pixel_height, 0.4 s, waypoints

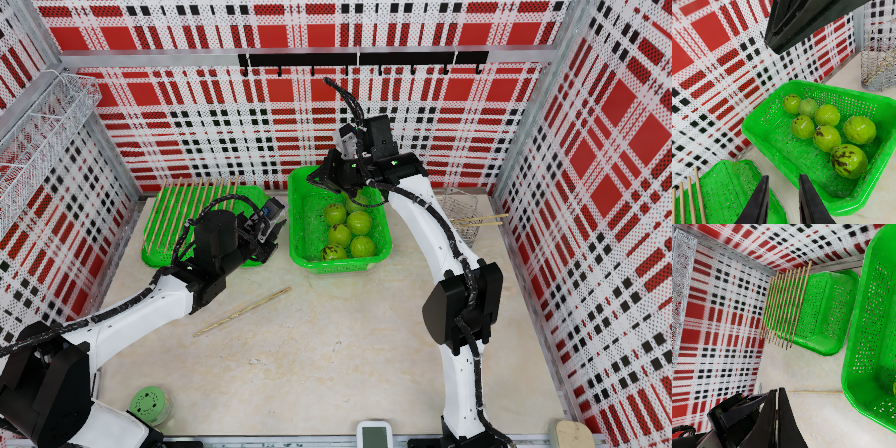R -56 576 607, -80 47 37, 57 79 22, 0. L -134 641 544, 50 27 82, 73 39 -57, 20. Camera 903, -1 77 64, 100 1 0

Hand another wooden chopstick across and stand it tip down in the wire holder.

R376162374527514472500 L252209238460459491500
